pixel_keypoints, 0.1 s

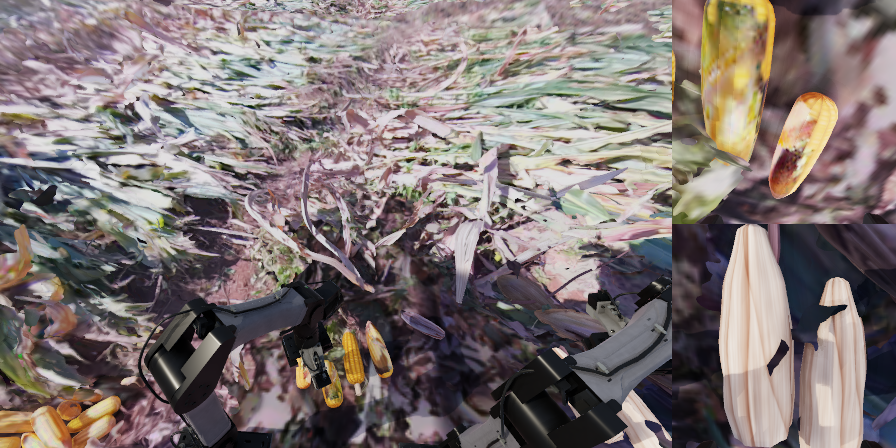R 530 273 590, 24 67 70, 97 -14 -20, 68. L -70 342 796, 0 77 64, -90 27 -33, 63. Camera 1023, -1 -71 -71

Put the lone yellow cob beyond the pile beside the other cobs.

R804675500752715499801712501 L448660479438717466469686486
